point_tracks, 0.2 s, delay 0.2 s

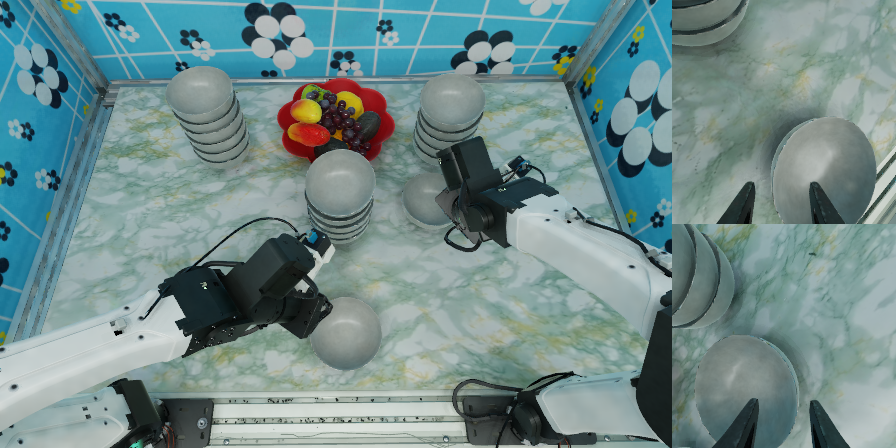R 233 -30 718, 19 -8 98, 65 76 -7, 37. L -31 129 640, 49 18 85, 78 36 -52, 38. Camera 711, -1 -45 -89
0: (472.8, 210.2, 0.601)
1: (452.3, 196.0, 0.720)
2: (473.0, 219.2, 0.716)
10: (271.1, 302.4, 0.538)
11: (330.8, 311.3, 0.625)
12: (304.2, 294.9, 0.655)

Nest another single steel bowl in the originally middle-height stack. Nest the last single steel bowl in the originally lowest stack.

0: (474.3, 213.8, 0.600)
1: (453.0, 199.7, 0.720)
2: (474.3, 223.4, 0.716)
10: (268.4, 305.3, 0.540)
11: (327.7, 314.3, 0.628)
12: (301.1, 297.6, 0.658)
